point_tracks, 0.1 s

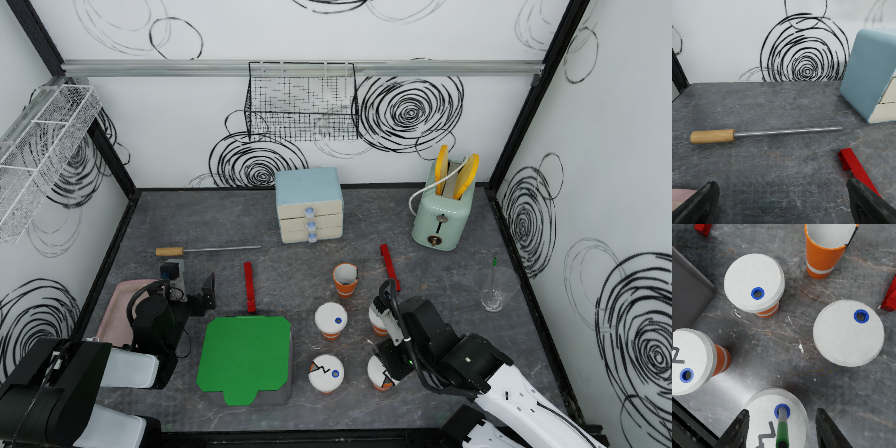R 103 246 780, -37 18 91, 82 -40 42, 44. L -343 128 910, 3 -62 78, 100 2 -2, 90. Camera 895, 1 -63 -77
0: (421.1, 352.7, 0.671)
1: (374.8, 354.1, 0.767)
2: (398.9, 337.3, 0.793)
10: (172.3, 319.6, 0.816)
11: (213.7, 278.7, 0.909)
12: (167.5, 277.5, 0.911)

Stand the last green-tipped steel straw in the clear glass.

0: (420.9, 353.0, 0.672)
1: (374.2, 355.4, 0.767)
2: (398.2, 338.1, 0.795)
10: (172.3, 319.5, 0.816)
11: (213.7, 278.7, 0.909)
12: (167.5, 277.5, 0.911)
